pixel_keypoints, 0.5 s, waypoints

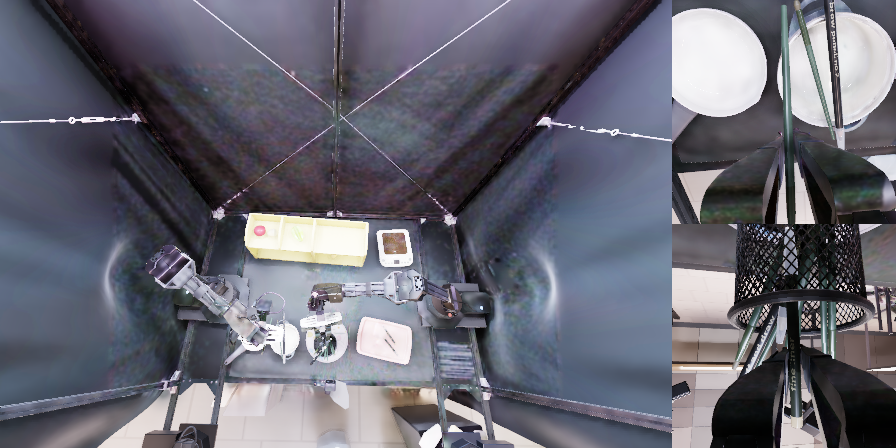R -45 449 1028, 11 94 32, 98 -16 12, 4. L -257 422 1007, -2 43 90, 100 5 -1, 4. Camera 1248, 2 -44 -90

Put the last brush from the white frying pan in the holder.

R484637513487676514490675513 L434661475442672469439673469
